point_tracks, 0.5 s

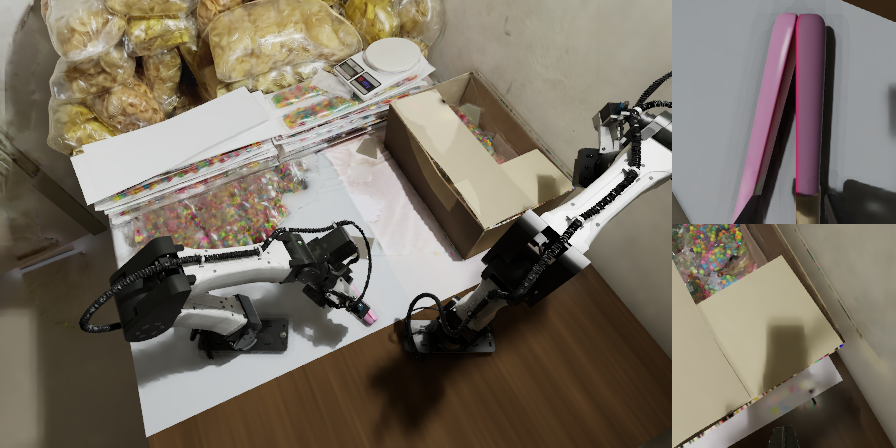R 478 -100 746, 6 -5 100, 99 8 -6, 0. L 12 159 887, 37 45 81, -62 77 -14, 32. Camera 896, -1 -48 -88
0: (623.8, 167.0, 0.627)
1: (576.1, 172.5, 0.747)
2: (586.7, 173.3, 0.746)
10: (320.0, 275.0, 0.789)
11: (334.1, 301.8, 0.883)
12: (348.1, 283.8, 0.890)

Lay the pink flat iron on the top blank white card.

10: (321.2, 280.1, 0.810)
11: (332.7, 306.3, 0.904)
12: (346.7, 288.4, 0.913)
